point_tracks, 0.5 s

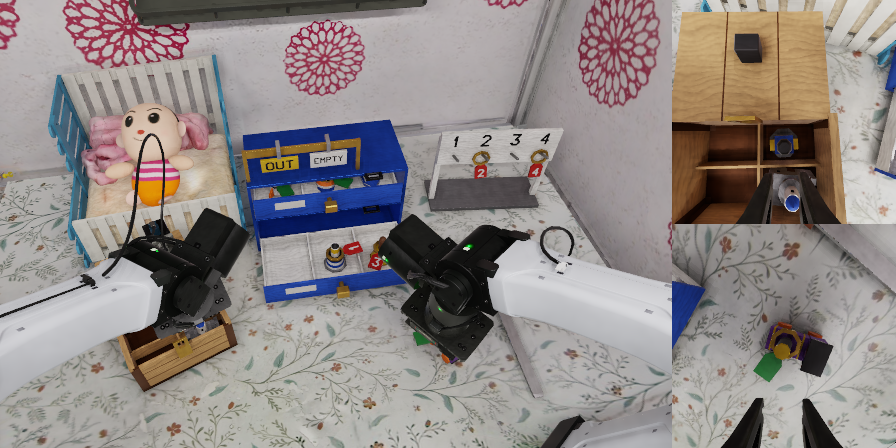R 146 154 741, 6 42 90, 74 59 -32, 30. L -220 115 765, -28 18 94, 86 -39 33, 21. Camera 745, 0 -66 -76
0: (450.5, 308.9, 0.632)
1: (424.6, 320.8, 0.749)
2: (453.1, 344.0, 0.732)
10: (186.9, 299.1, 0.652)
11: (199.1, 296.3, 0.772)
12: (172.5, 308.5, 0.759)

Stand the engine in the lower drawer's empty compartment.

0: (453.3, 335.5, 0.608)
1: (430.7, 321.4, 0.730)
2: (465.5, 334.8, 0.720)
10: (187.0, 299.1, 0.652)
11: (199.1, 296.2, 0.772)
12: (172.4, 308.4, 0.759)
